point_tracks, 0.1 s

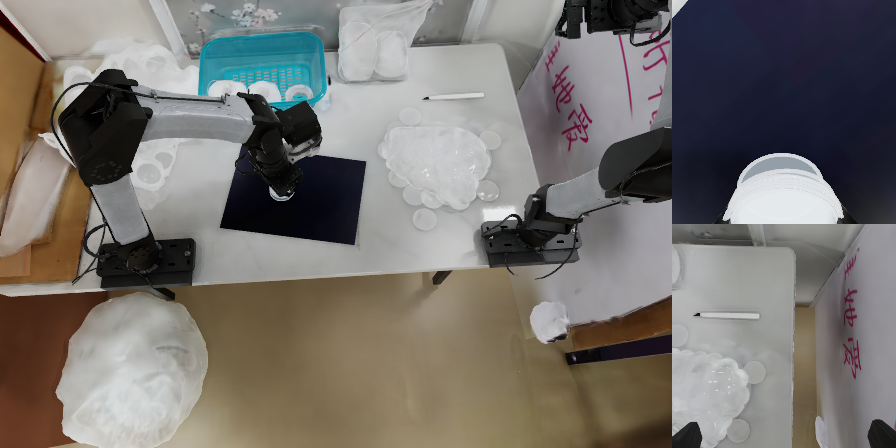R 430 -336 722, -3 -11 99, 100 -9 2, 95. L -120 -88 941, 3 35 94, 66 70 -29, 50. Camera 872, -1 -37 -93
0: (641.3, -2.8, 0.603)
1: (555.5, 29.4, 0.721)
2: (621.5, 24.4, 0.724)
10: (272.7, 157.5, 0.828)
11: (292.0, 195.2, 0.931)
12: (272.3, 174.0, 0.951)

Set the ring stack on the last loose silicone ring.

0: (641.3, -2.7, 0.603)
1: (555.5, 29.5, 0.721)
2: (621.5, 24.5, 0.724)
10: (270.3, 158.8, 0.828)
11: (290.0, 194.5, 0.931)
12: (271.7, 176.2, 0.949)
